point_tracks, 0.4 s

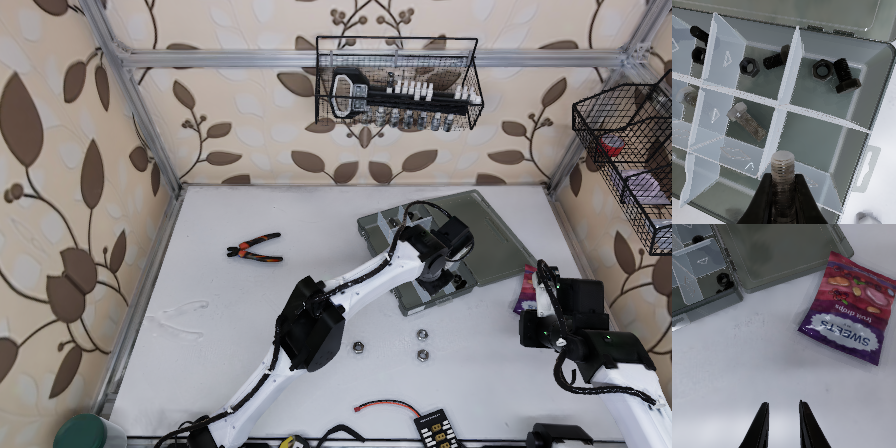R 394 200 805, 5 8 100, 100 4 -5, 20. L 213 119 929, 20 29 94, 58 73 -35, 15. Camera 881, -1 -63 -78
0: (561.0, 334.3, 0.686)
1: (520.4, 322.1, 0.806)
2: (540.7, 323.2, 0.804)
10: (427.9, 265.5, 0.816)
11: (432.3, 281.1, 0.923)
12: (422.4, 269.4, 0.935)

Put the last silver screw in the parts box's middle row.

0: (560.9, 334.4, 0.686)
1: (520.4, 322.2, 0.806)
2: (540.6, 323.2, 0.804)
10: (436.6, 264.8, 0.809)
11: (439.5, 273.7, 0.920)
12: (433.4, 267.2, 0.926)
